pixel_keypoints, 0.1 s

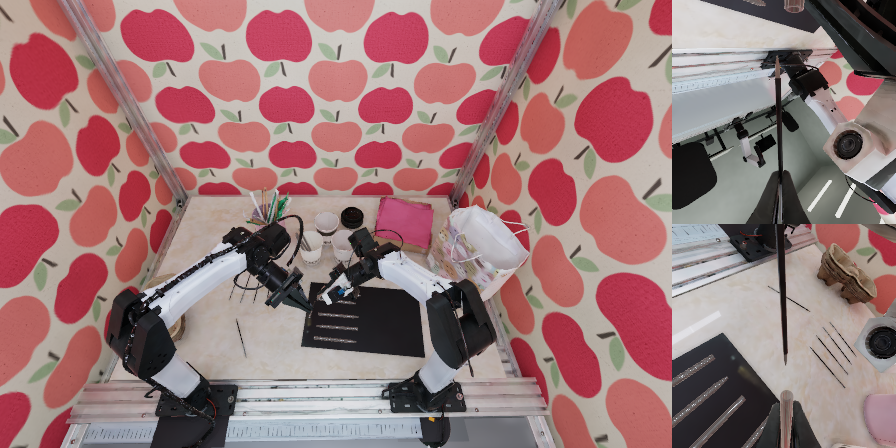R -38 198 806, -81 52 27, -53 -84 4, 7. L -68 203 693, 73 67 9, 68 -73 -4, 2. Camera 890, 1 -63 -78

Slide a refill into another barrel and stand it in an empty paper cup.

R521573495487608492484599491 L436573495474618495470624495
